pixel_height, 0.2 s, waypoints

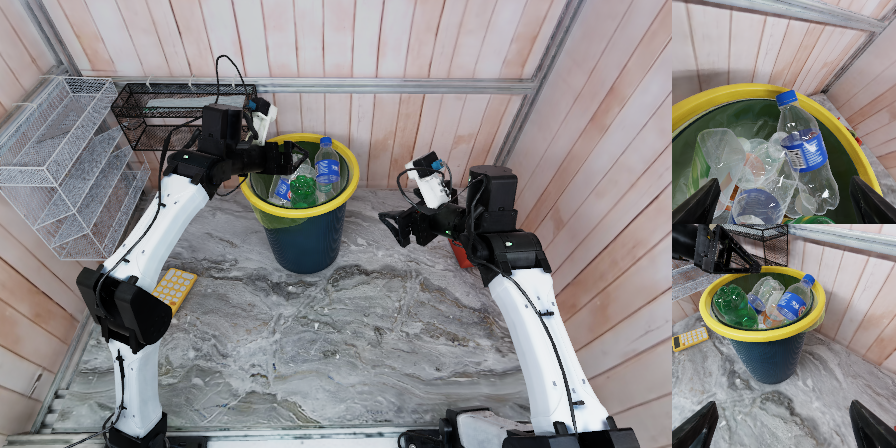R 130 509 469, -60 40 69, 76 1 65, 90. L -102 527 635, 62 44 65, 78 -37 -50, 90. Camera 874, 1 77 64, 100 -1 0

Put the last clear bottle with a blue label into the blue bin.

R402205365500500500501 L275153371501500500501
